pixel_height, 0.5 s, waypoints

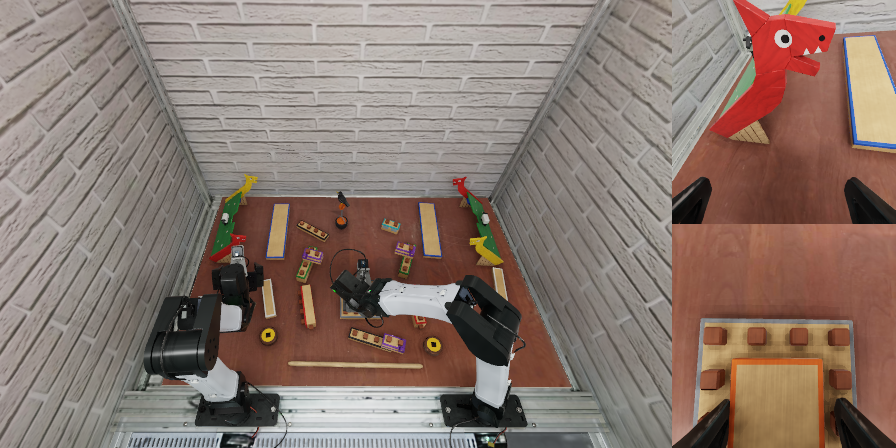R 85 865 416, 3 85 53, 100 -4 0, 75. L -301 827 495, -28 43 86, 96 20 21, 93. Camera 903, 0 78 63, 100 0 0

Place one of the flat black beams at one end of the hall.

R387302163500450462483 L239268076
